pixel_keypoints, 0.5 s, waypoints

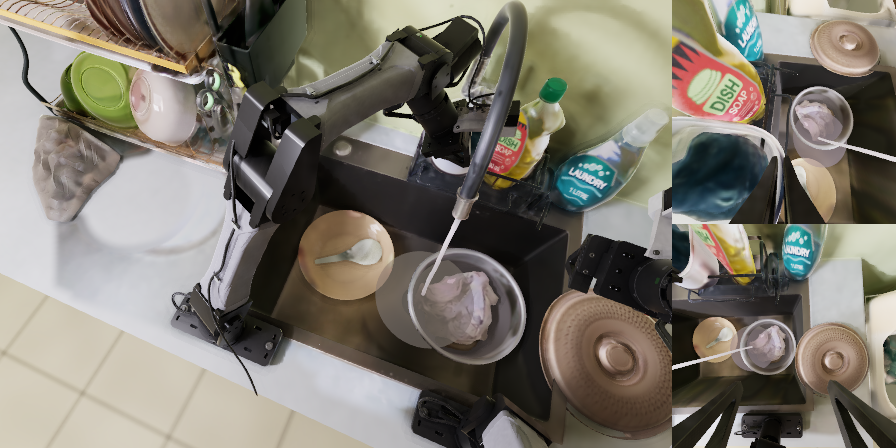R 359 66 475, 16 0 99, 93 35 -15, 92. L 229 -115 651, 61 52 60, -28 85 -45, 7. Camera 907, 1 -43 -90

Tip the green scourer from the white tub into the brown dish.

R843599500727551501820600499 L601318475629402475630389472
